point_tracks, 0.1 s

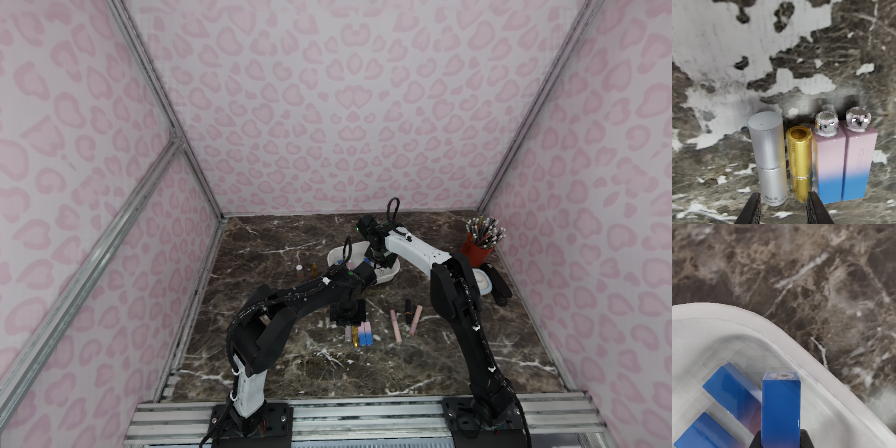R 171 137 1003, 19 41 89, 85 38 -36, 19. L 44 309 843, 12 71 69, 99 -4 -13, 27. Camera 893, -1 -66 -75
0: (381.0, 250.6, 0.896)
1: (377.7, 259.0, 1.010)
2: (387.5, 263.5, 0.996)
10: (346.8, 304.1, 0.760)
11: (357.9, 324.1, 0.840)
12: (342.6, 323.9, 0.846)

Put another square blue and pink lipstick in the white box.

0: (379.6, 250.9, 0.900)
1: (376.3, 259.1, 1.014)
2: (384.8, 263.0, 1.003)
10: (346.0, 305.6, 0.762)
11: (355.6, 325.1, 0.844)
12: (340.5, 325.4, 0.847)
